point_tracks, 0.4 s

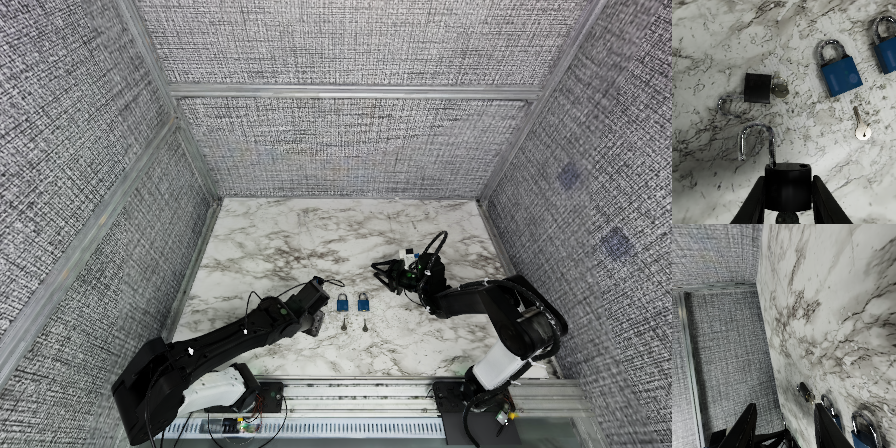R 130 150 901, -81 -18 56, 26 75 61, 38. L -72 275 827, 18 28 94, 93 28 -26, 32. Camera 887, 1 -64 -77
0: (412.3, 281.4, 0.834)
1: (374.8, 264.5, 0.883)
2: (377.9, 276.3, 0.919)
10: (299.2, 319.1, 0.714)
11: (319.6, 320.6, 0.820)
12: (303.6, 314.2, 0.833)

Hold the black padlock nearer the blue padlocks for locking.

0: (413.6, 283.4, 0.833)
1: (373.8, 270.7, 0.871)
2: (377.0, 281.7, 0.908)
10: (303.6, 304.7, 0.731)
11: (326.6, 309.2, 0.829)
12: (322.2, 304.5, 0.839)
